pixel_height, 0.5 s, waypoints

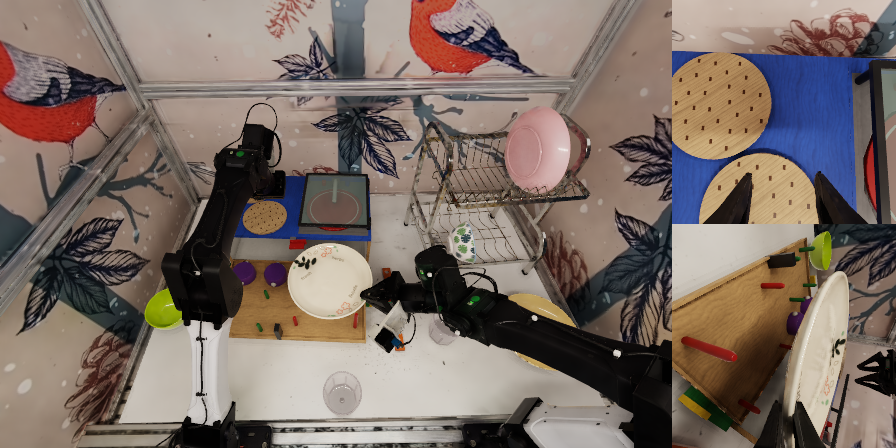R 65 627 310, -81 51 29, -46 -86 22, 6. L -182 574 599, 0 83 55, 100 1 -1, 44. Camera 797, -1 77 64, 100 1 0

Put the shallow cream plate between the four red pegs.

R362301133498498497494 L272191223500500500501
